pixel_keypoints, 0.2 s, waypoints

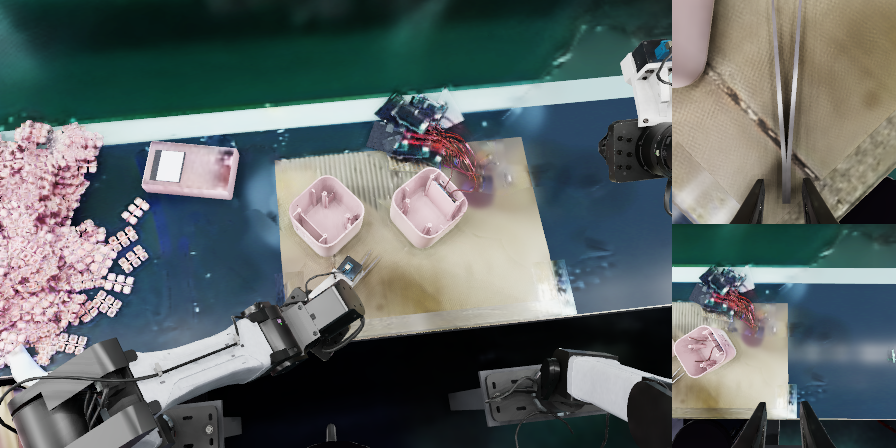R 348 -97 719, -6 -16 98, 99 -11 5, 26. L -16 146 945, 24 -3 97, 79 59 -18, 28. Camera 958, 0 -31 -95

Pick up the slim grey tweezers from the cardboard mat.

R840389500759386500798381500 L469656501501646501481622500
